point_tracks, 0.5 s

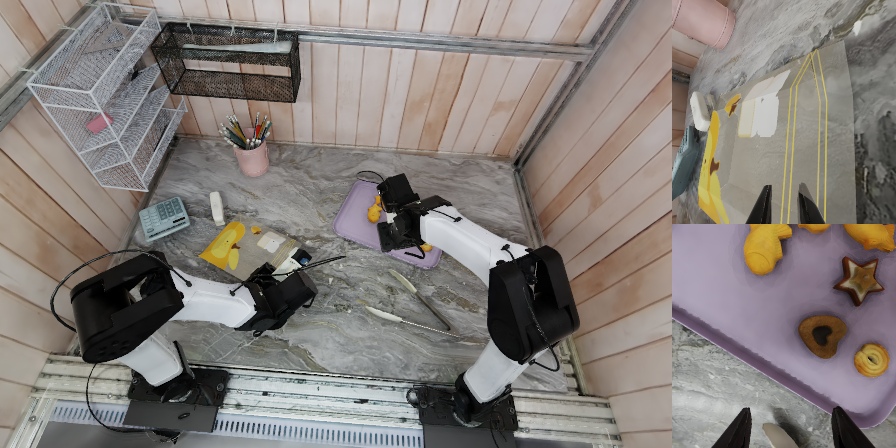R 150 37 880, 2 20 98, 98 -19 2, 51. L -166 111 880, -21 -40 89, 64 64 44, 16. Camera 842, 2 -56 -83
0: (404.4, 230.1, 0.762)
1: (382.2, 241.8, 0.879)
2: (410.3, 236.2, 0.881)
10: (271.5, 296.9, 0.773)
11: (274.4, 272.8, 0.888)
12: (264.0, 264.3, 0.872)

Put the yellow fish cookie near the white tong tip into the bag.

0: (371.0, 216.1, 0.849)
1: (362.4, 207.3, 0.971)
2: (388.3, 213.8, 0.960)
10: (267.0, 289.8, 0.756)
11: (273.9, 266.8, 0.871)
12: (267.4, 261.9, 0.864)
